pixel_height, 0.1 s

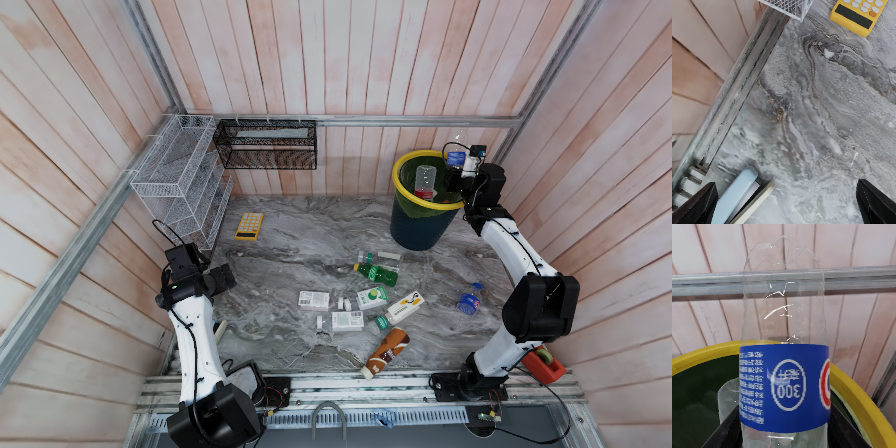R 387 559 671, -1 16 99, 100 3 0, 50. L -349 714 344, -24 85 48, 88 -2 47, 90. Camera 895, 1 78 62, 100 -1 0

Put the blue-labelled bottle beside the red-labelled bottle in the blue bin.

R459162364509499500460 L211284180500500500501
